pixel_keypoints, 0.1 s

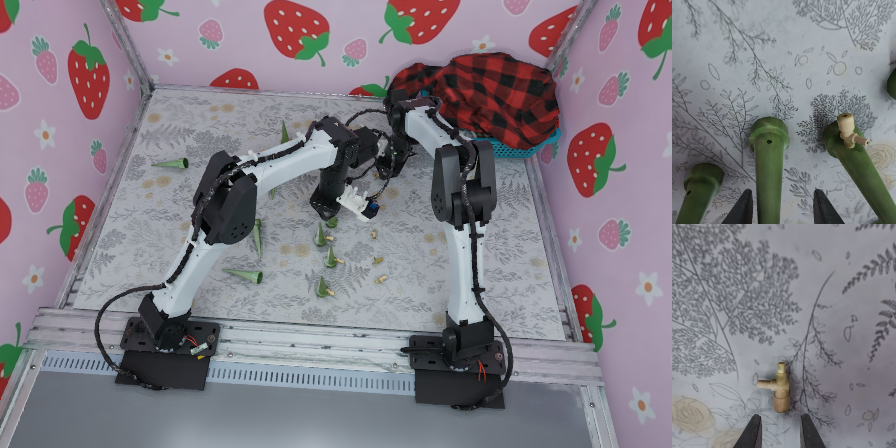R 131 -137 1055, -17 41 90, 45 -78 44, 22. L -18 -30 946, -10 53 84, -39 75 -53, 35. Camera 876, 2 -49 -87

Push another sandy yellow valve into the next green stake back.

R561388513544436510551417513 L497440508490497511500468511
